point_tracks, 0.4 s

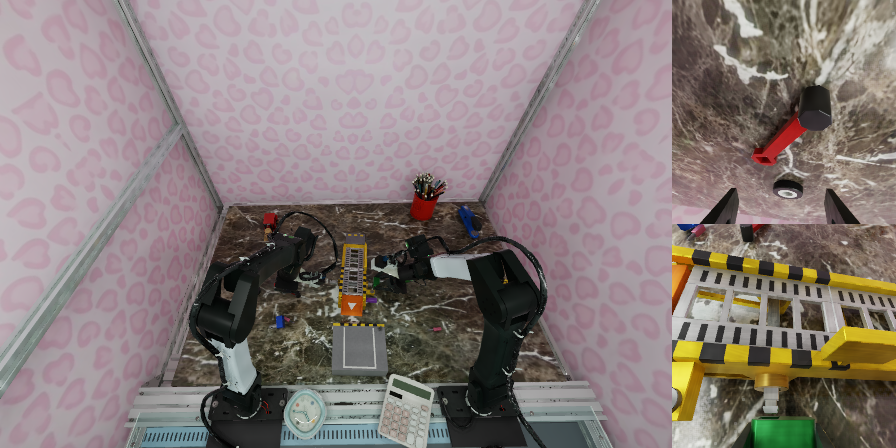R 142 198 941, -76 37 53, 10 -75 66, 38. L -168 195 913, -28 53 80, -2 83 -56, 54. Camera 876, -2 -65 -76
0: (410.0, 272.7, 0.877)
1: (378.0, 290.1, 0.922)
2: (378.0, 275.0, 0.960)
10: (290.2, 268.7, 0.817)
11: (283.4, 294.4, 0.892)
12: (286.2, 272.9, 0.934)

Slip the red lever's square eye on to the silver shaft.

0: (410.1, 272.8, 0.877)
1: (378.0, 288.5, 0.926)
2: (378.0, 276.6, 0.956)
10: (292.3, 271.7, 0.819)
11: (278.9, 292.9, 0.897)
12: (290.0, 273.6, 0.939)
